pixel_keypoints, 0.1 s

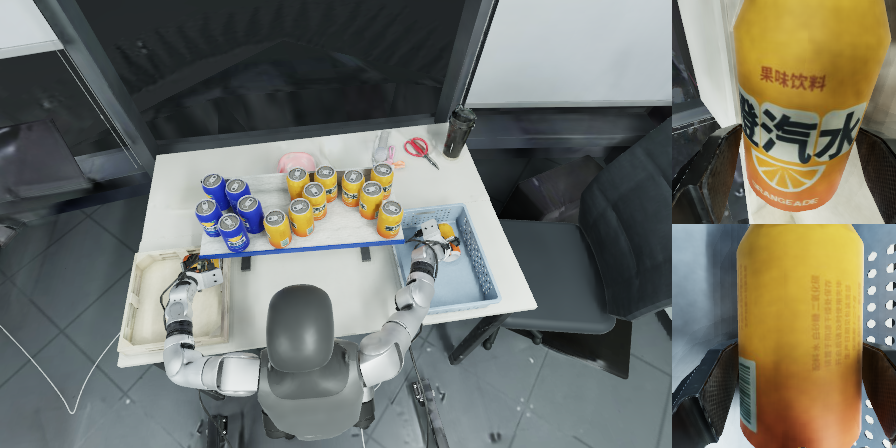R 347 66 1185, 48 -8 87, 78 -41 -47, 66. L -420 130 1148, -10 -33 94, 10 93 34, 66. Camera 1070, -2 -55 -84

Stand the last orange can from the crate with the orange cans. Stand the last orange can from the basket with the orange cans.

R600539500602537495619525505 L353592501366577497362550505
